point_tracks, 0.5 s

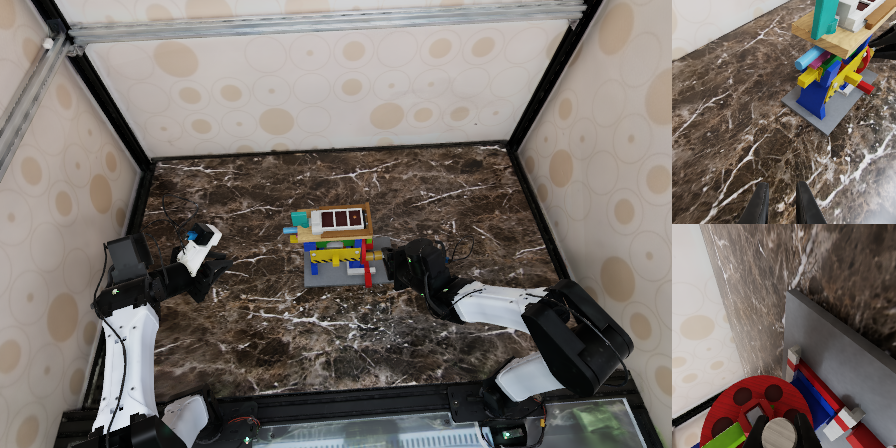R 124 74 962, -41 -31 86, 6 93 36, 15. L -233 77 814, 59 -23 77, 72 58 -38, 19. Camera 927, 0 -54 -84
0: (415.6, 274.8, 0.859)
1: (386.9, 247.7, 0.956)
2: (387.1, 260.8, 0.968)
10: (169.9, 281.4, 0.721)
11: (229.0, 267.2, 0.807)
12: (217.4, 255.6, 0.821)

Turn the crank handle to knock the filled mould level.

0: (412.3, 263.8, 0.862)
1: (382.3, 235.9, 0.953)
2: (382.2, 248.0, 0.967)
10: (170.0, 281.4, 0.721)
11: (229.1, 267.2, 0.807)
12: (217.5, 255.6, 0.821)
